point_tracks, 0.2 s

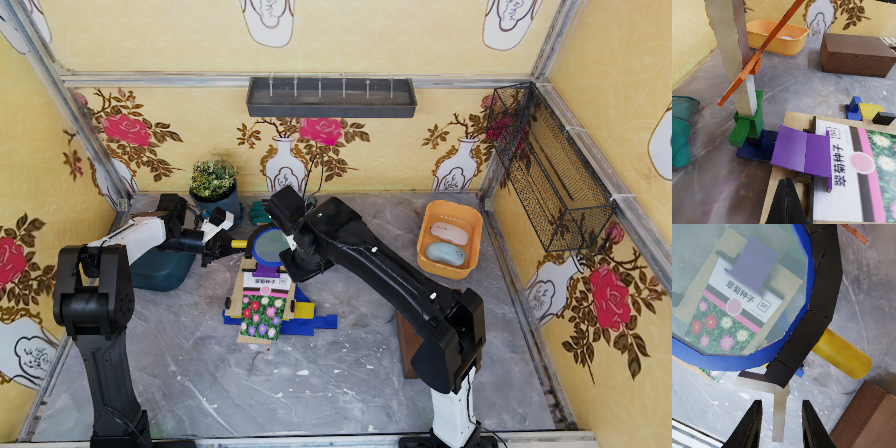R -61 91 798, -15 35 92, 85 -43 31, 28. L -235 60 950, 92 16 37, 13 74 -66, 0. Camera 902, 1 -65 -76
0: (312.0, 250.8, 0.687)
1: (296.4, 272.9, 0.791)
2: (316.5, 262.2, 0.806)
10: (190.3, 241.0, 0.906)
11: (241.2, 251.4, 0.943)
12: (241.5, 245.0, 0.957)

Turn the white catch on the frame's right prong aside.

0: (316.0, 248.5, 0.691)
1: (302.5, 271.3, 0.794)
2: (315.7, 260.8, 0.807)
10: (190.3, 240.9, 0.906)
11: (241.2, 251.3, 0.943)
12: (241.5, 244.9, 0.957)
